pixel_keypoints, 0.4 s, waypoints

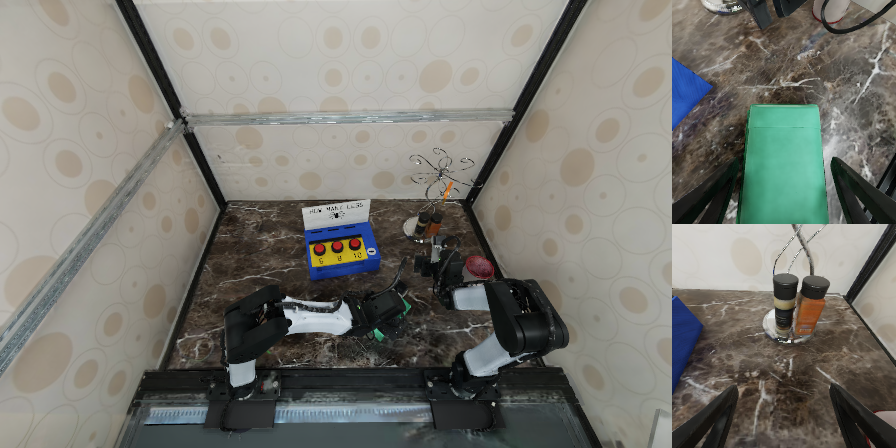R 337 112 945, 4 -38 92, 100 -2 -5, 93. L 165 273 820, 49 16 86, 67 55 -49, 93. Camera 883, -1 -65 -76

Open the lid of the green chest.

R604574500 L539638501563645509542615493
